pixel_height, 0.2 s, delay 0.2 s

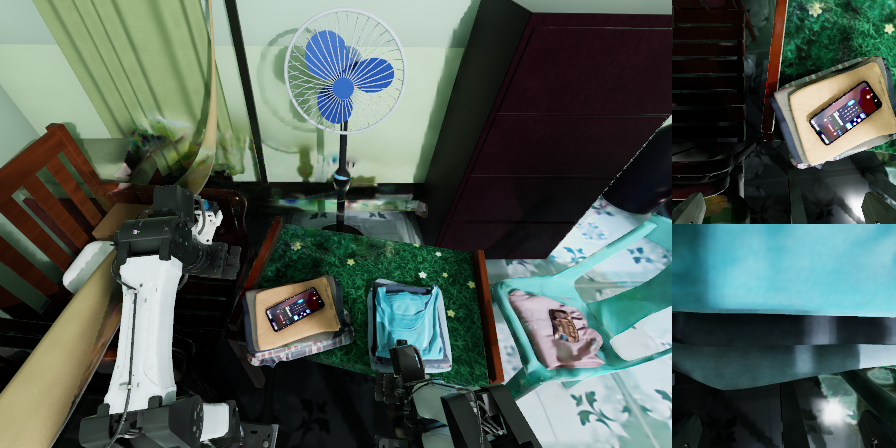R 190 928 252, 3 94 34, 100 -1 -4, 95. L -254 564 394, 3 89 45, 100 1 -8, 95. Camera 943, 1 74 68, 100 -2 0

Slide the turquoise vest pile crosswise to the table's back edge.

R402372023507493501500
